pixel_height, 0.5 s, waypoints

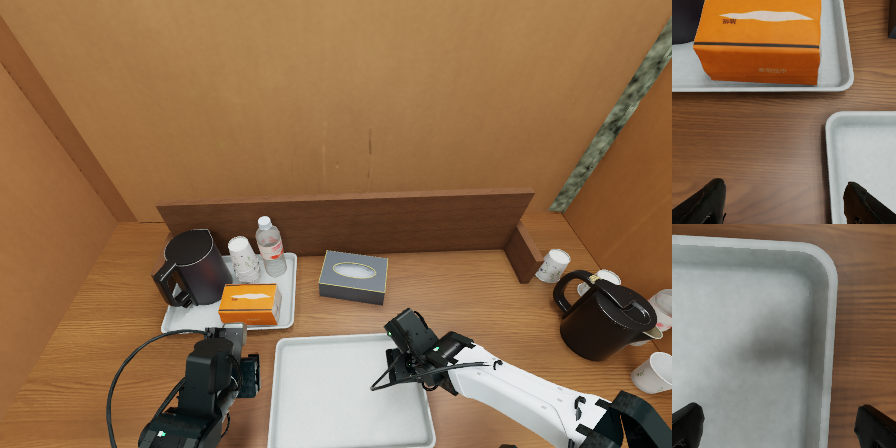R 156 757 276, 0 94 35, 100 -3 8, 70. L -207 667 255, -2 70 71, 100 0 3, 54. Camera 820, -1 73 69, 100 2 0

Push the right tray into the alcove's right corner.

R395370057502505502501 L241359153500500500501
